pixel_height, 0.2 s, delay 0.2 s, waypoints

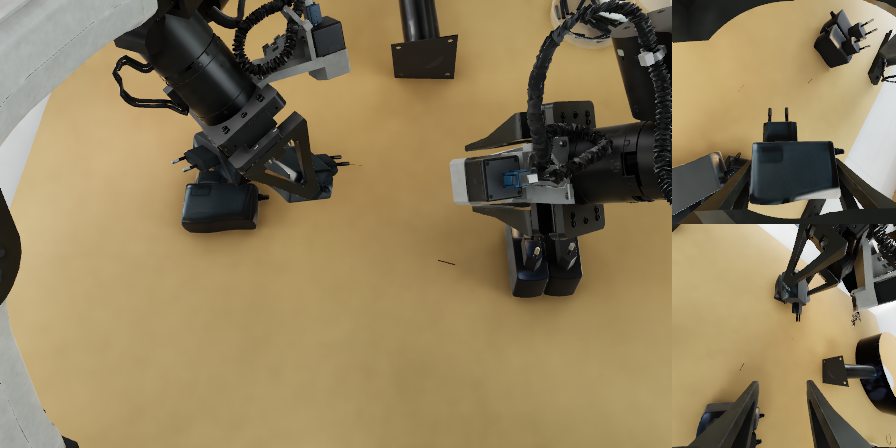R 70 566 276, -76 61 25, -7 -45 89, 48. L -103 591 306, 46 83 -33, 48 -54 -70, 77. Camera 701, -9 92 39, 100 10 0

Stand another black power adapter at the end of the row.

R461175142540468515499 L313179126515523453495
